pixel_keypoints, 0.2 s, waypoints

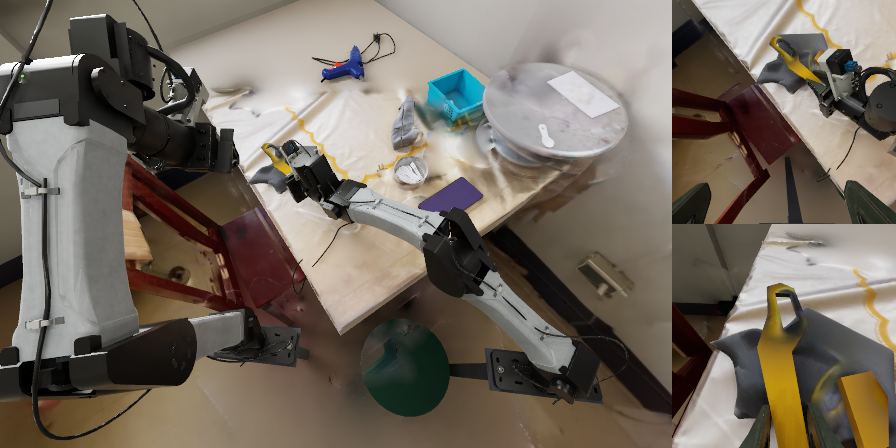R -116 -137 769, -53 -39 76, 78 -57 25, 28. L -221 -115 486, 9 -1 100, 100 5 -8, 92. Camera 675, -5 -46 -89

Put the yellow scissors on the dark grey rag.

R481442500455427501466417497 L326372500406404500345401500
